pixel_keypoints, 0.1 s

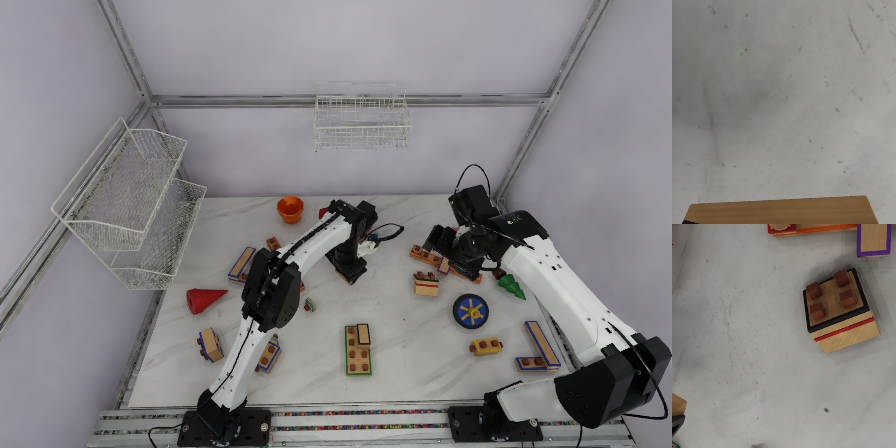R 255 81 779, -14 29 95, 83 56 -5, 87. L 26 142 929, -1 65 76, 61 61 -51, 63. Camera 878, 0 -65 -76

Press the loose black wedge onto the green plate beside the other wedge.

R646534478599524483637566487 L515553466516599479509581460
